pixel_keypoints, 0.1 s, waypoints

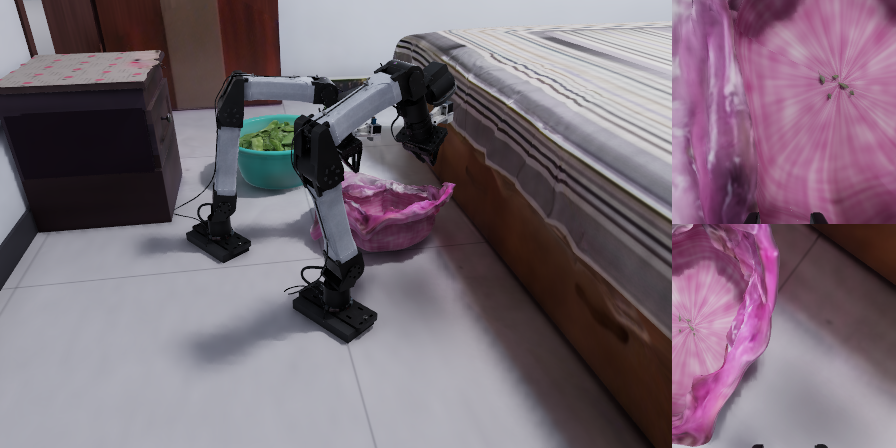R 218 -152 1208, 32 58 75, 73 35 -58, 23. L 52 -164 1475, 33 77 55, 41 41 -81, 24. Camera 797, 0 -87 -50

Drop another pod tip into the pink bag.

R582349500583399501600409498 L475354517495407521490398520
